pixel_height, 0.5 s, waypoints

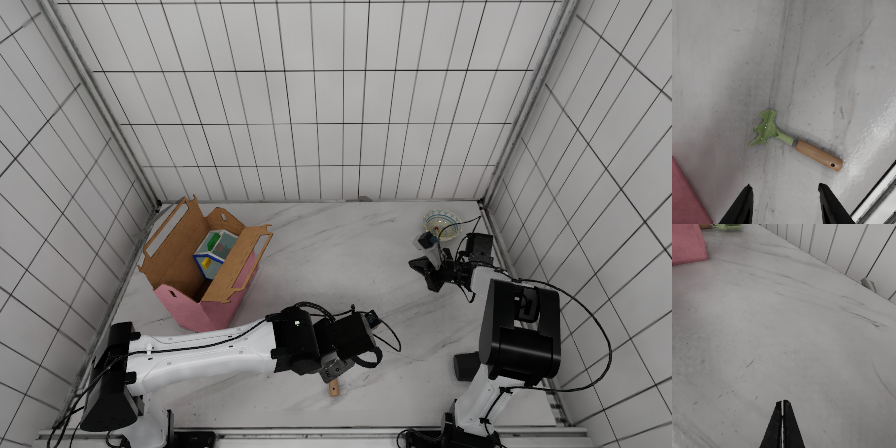R 201 791 540, -68 50 54, 61 -3 79, 0. L -9 725 291, 19 87 45, 53 30 -79, 45. Camera 898, -1 75 66, 100 1 0

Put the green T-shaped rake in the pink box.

R414265107500500500500 L334358120512447495501
